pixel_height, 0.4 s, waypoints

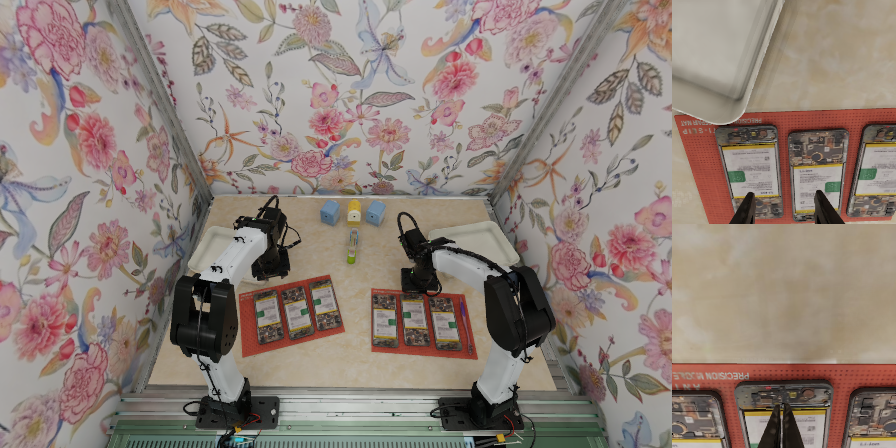R 249 876 437, 1 100 6, 100 0 -6, 0. L -175 808 450, -1 100 6, 97 0 22, 38. Camera 913, 1 78 63, 100 -1 0

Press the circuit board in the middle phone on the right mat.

R412292028500500501500 L274276104500499500501
